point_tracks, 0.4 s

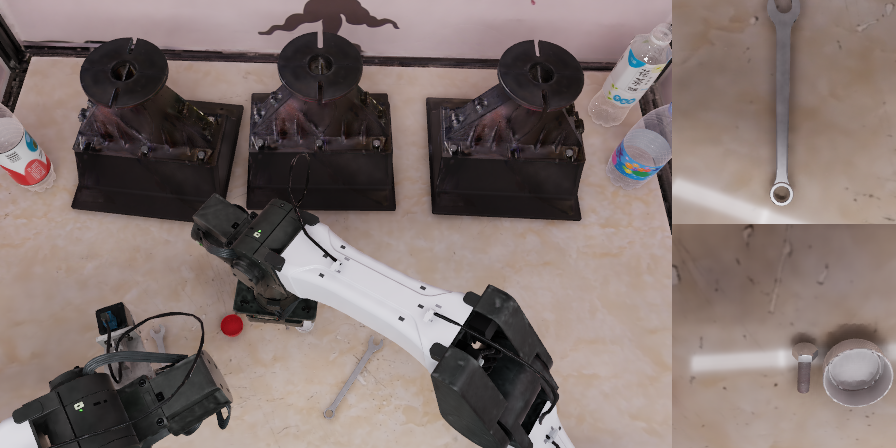R -76 120 825, -6 43 90, 99 11 2, 22. L -218 203 727, -14 6 99, 94 -30 15, 36. Camera 873, 2 -43 -90
0: (277.6, 281.5, 0.717)
1: (264.4, 310.4, 0.824)
2: (295.4, 313.8, 0.825)
10: (135.2, 418.9, 0.609)
11: (176.5, 385.2, 0.731)
12: (130.7, 401.3, 0.723)

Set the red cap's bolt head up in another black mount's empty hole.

0: (279.7, 285.8, 0.721)
1: (269.8, 314.9, 0.829)
2: (299.8, 318.1, 0.828)
10: (135.0, 419.1, 0.609)
11: (176.6, 385.3, 0.732)
12: (130.3, 401.6, 0.723)
